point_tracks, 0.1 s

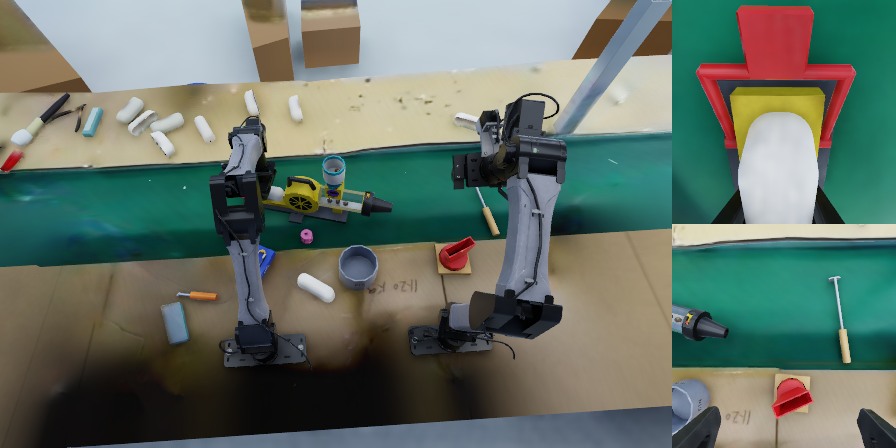R 302 -107 819, -2 -2 100, 100 -5 2, 92. L -214 -99 1152, 1 46 89, 20 -87 45, 35. Camera 982, -2 -48 -88
0: (501.9, 167.2, 0.699)
1: (450.6, 175.4, 0.818)
2: (502.2, 172.9, 0.820)
10: (257.9, 167.7, 1.046)
11: (267.9, 183.9, 1.165)
12: (262.8, 199.0, 1.140)

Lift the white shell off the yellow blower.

10: (257.4, 167.2, 1.041)
11: (266.0, 188.6, 1.151)
12: (264.1, 194.1, 1.142)
